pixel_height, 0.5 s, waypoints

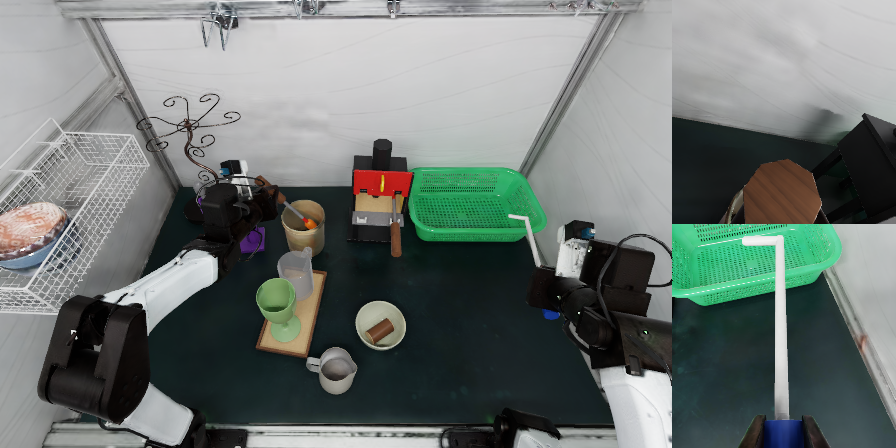R 378 530 317, 19 66 73, 97 0 -25, 22. L -161 543 569, 33 20 92, 86 -46 -21, 23. Camera 792, -1 76 65, 100 1 0

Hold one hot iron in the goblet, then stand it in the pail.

R543278262500500500478 L269190247503497498477
